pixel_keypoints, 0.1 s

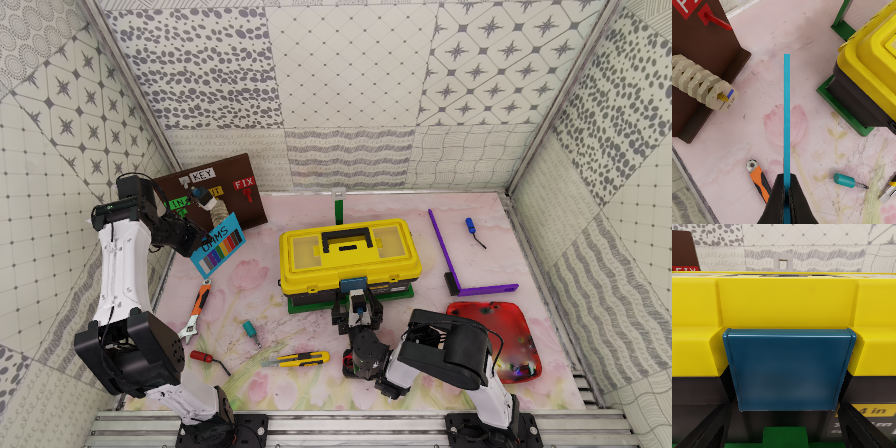R 45 184 866, -13 -76 64, 99 -12 6, 79. L -313 36 808, 36 16 92, 81 43 -39, 4. Camera 895, -2 -62 -78

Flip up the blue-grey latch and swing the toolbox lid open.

R525673499503608499532603499 L331512499374524501369520498
